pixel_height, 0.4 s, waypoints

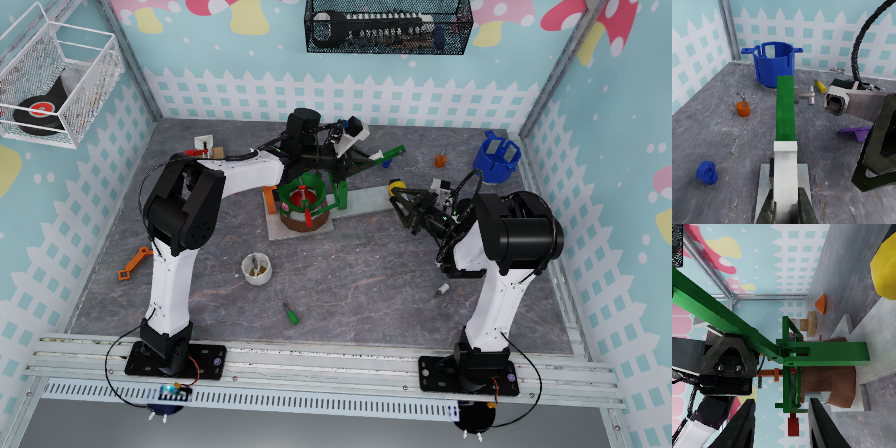R 149 725 565, -76 1 65, 0 100 -1, 33. L 83 676 632, 93 30 20, 21 0 -98, 12. Camera 845, 1 83 56, 100 -1 0

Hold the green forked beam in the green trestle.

R396196120500500500499 L369160175500500499488
